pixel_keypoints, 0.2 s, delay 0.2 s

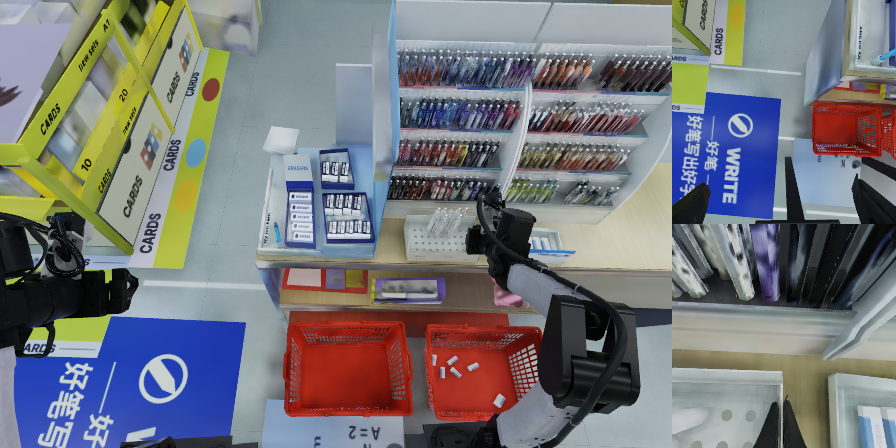R 356 12 930, 2 -33 94, 100 -2 -3, 2. L -376 99 592, -2 0 100, 100 -5 2, 92. Camera 871, 0 -50 -87

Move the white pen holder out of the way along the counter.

R659532492637504493643504493 L211614500
